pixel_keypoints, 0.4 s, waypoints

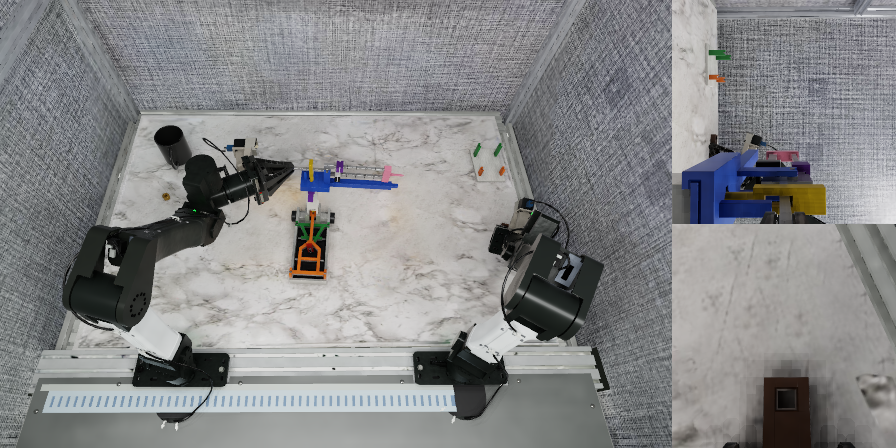R 439 32 1029, 18 -21 96, 96 25 -12, 44. L -104 -121 863, 90 -37 24, 3 -48 -88, 8. Camera 923, 2 -48 -87

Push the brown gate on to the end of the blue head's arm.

R680537500664517497671520503 L400446500452412503453422497
